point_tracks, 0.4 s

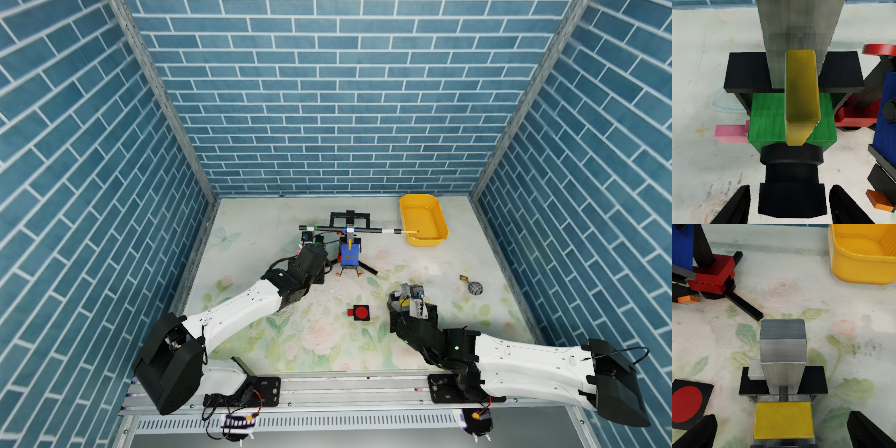R 206 245 815, -13 -31 94, 99 -11 10, 87. L -77 123 848, 8 -14 99, 100 3 -7, 54. Camera 877, 1 -64 -77
0: (422.9, 334.5, 0.702)
1: (388.0, 309.1, 0.810)
2: (422.9, 304.1, 0.821)
10: (303.7, 276.5, 0.730)
11: (323.1, 264.3, 0.846)
12: (299.3, 263.3, 0.851)

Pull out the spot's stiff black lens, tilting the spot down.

0: (423.0, 334.5, 0.702)
1: (387.9, 309.2, 0.810)
2: (423.0, 304.0, 0.821)
10: (304.0, 276.6, 0.732)
11: (322.9, 264.6, 0.847)
12: (300.3, 263.6, 0.853)
